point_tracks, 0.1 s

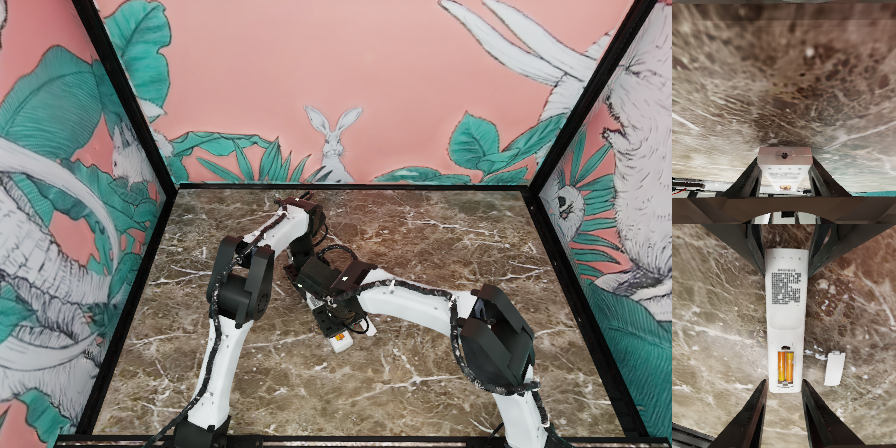R -1 228 867, -11 48 87, 87 -38 32, 36. L -59 175 969, 16 84 51, 87 -37 34, 48. Camera 881, 0 -63 -78
0: (342.1, 308.3, 0.763)
1: (324.8, 329.1, 0.858)
2: (346.0, 317.8, 0.876)
10: (303.5, 254.9, 0.908)
11: (324.5, 286.9, 0.981)
12: (301.1, 298.2, 0.958)

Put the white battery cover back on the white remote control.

0: (344.7, 307.2, 0.765)
1: (327.7, 328.8, 0.859)
2: (348.8, 317.4, 0.877)
10: (304.2, 255.8, 0.914)
11: (322.3, 288.3, 0.985)
12: (305.3, 296.9, 0.968)
